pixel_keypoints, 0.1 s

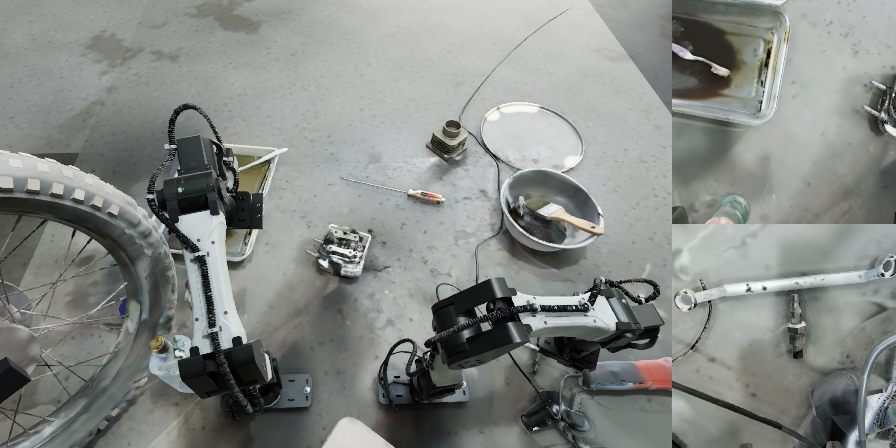R 449 270 831, 7 52 85, 87 39 -30, 33. L -206 -18 800, 0 9 100, 100 0 0, 94. Camera 968, -1 -56 -83

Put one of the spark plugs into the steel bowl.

R737678533696688530723709531 L380475500
